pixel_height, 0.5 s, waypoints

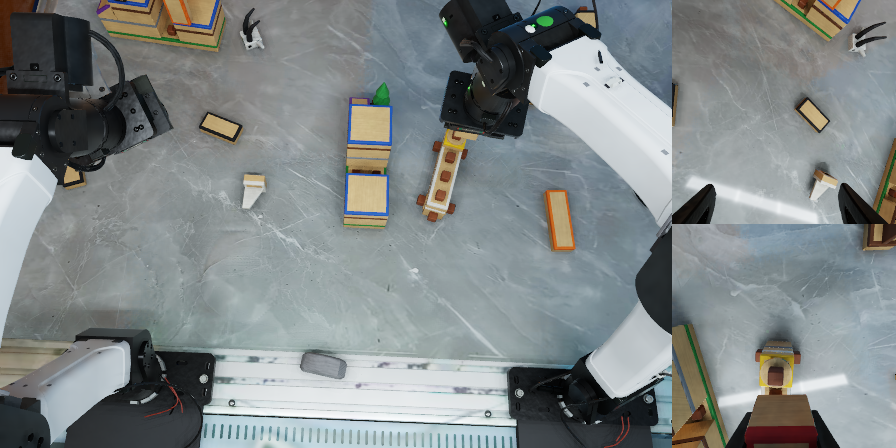R 193 669 376, 5 97 23, 97 1 -23, 32. L -252 612 339, 3 86 50, 92 -22 33, 81. Camera 792, 1 95 32, 100 -1 0

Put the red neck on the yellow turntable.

R465119113503504499468 L131124181500500500501
